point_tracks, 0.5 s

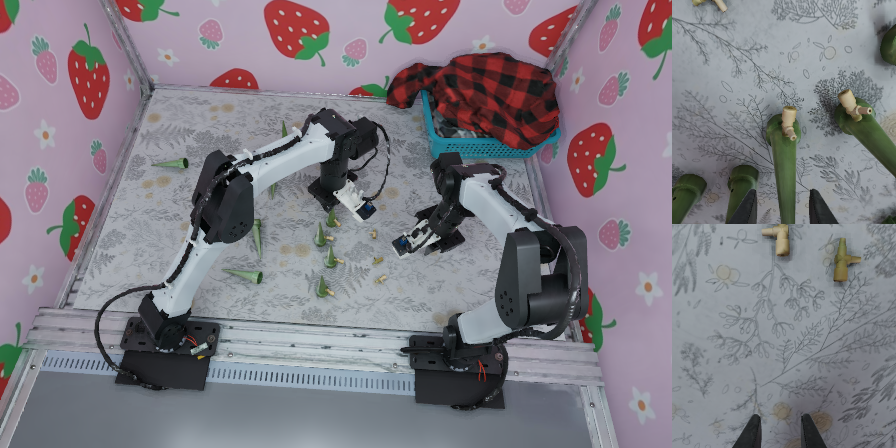R 203 53 896, -18 54 82, -48 -78 41, 22. L -11 -47 938, -5 52 86, -65 64 -42, 30. Camera 876, 2 -49 -87
0: (447.0, 217.9, 0.797)
1: (430.7, 254.7, 0.887)
2: (420.1, 239.7, 0.905)
10: (333.7, 172.7, 0.835)
11: (324.7, 210.8, 0.928)
12: (338.3, 198.0, 0.948)

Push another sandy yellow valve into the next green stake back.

0: (446.9, 217.9, 0.797)
1: (430.9, 254.8, 0.887)
2: (420.0, 239.5, 0.905)
10: (329.2, 156.8, 0.802)
11: (324.4, 200.1, 0.892)
12: (335.0, 182.3, 0.918)
